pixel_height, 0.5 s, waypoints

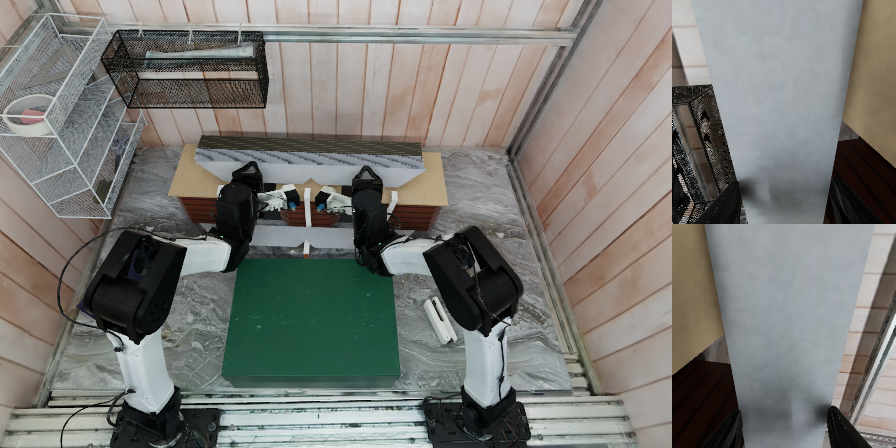R 81 738 630, 4 14 99, -2 -99 15, 59. L -185 738 640, 4 17 98, -2 99 -17, 59. Camera 898, 1 83 56, 100 -1 0

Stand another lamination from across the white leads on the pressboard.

R366180161500501502513 L254176160500500501499
